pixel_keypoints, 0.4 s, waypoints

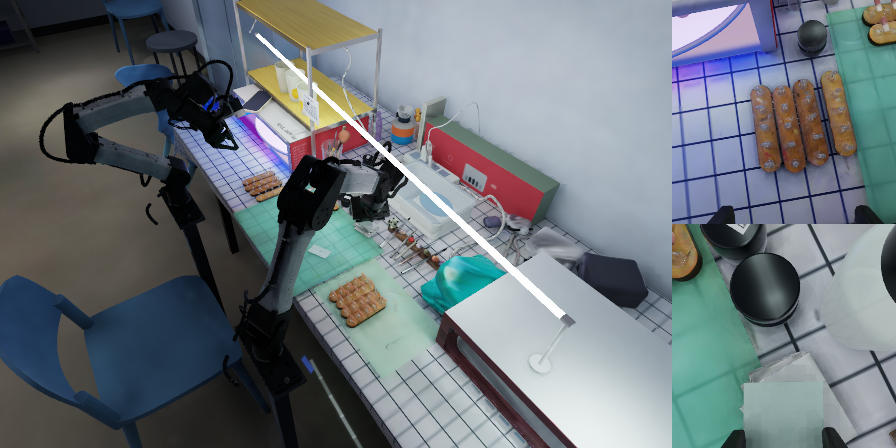R 85 -23 1235, -10 29 95, 99 -9 13, 37. L -315 -250 1280, 57 39 72, 39 65 -66, 56. Camera 907, -1 -72 -70

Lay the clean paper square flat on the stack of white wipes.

R539469507523487508539484508 L366344500400387500394368500
